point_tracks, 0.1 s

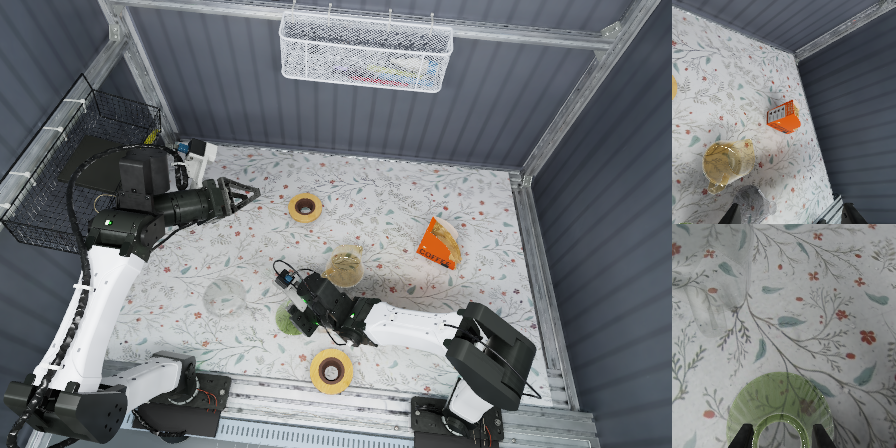R -99 189 905, -61 3 79, 57 -67 47, 31. L -169 -52 733, 77 -20 61, 58 -16 -79, 51. Camera 956, 3 -54 -84
0: (323.9, 312.4, 0.810)
1: (286.9, 313.0, 0.893)
2: (300.4, 296.3, 0.917)
10: (183.0, 207.3, 0.661)
11: (254.7, 192.3, 0.705)
12: (239.7, 200.5, 0.762)

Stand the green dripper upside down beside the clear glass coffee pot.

0: (324.9, 314.5, 0.818)
1: (293.7, 310.4, 0.911)
2: (298.9, 303.8, 0.920)
10: (182.9, 209.6, 0.657)
11: (255.7, 195.7, 0.699)
12: (240.9, 204.2, 0.757)
